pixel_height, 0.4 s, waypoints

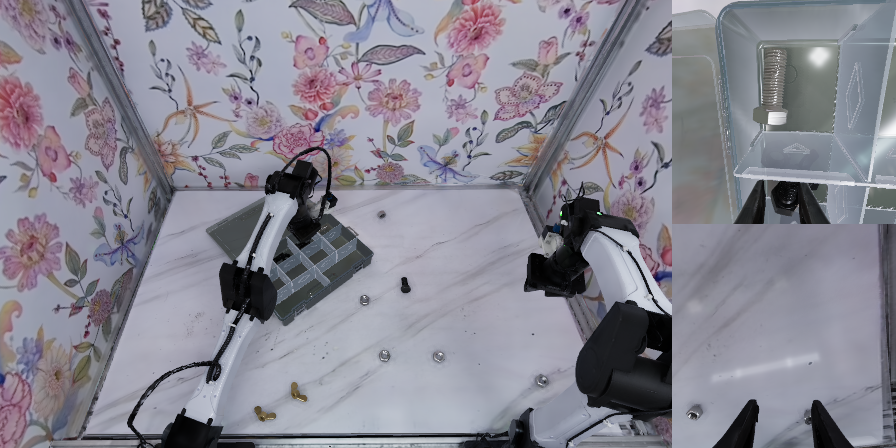R 434 732 429, 0 99 13, 97 3 -25, 40. L -94 822 653, 6 98 21, 65 12 -75, 26. Camera 870, -1 76 64, 100 1 0

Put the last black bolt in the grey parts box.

R538289138500500500499 L304231068502500499499
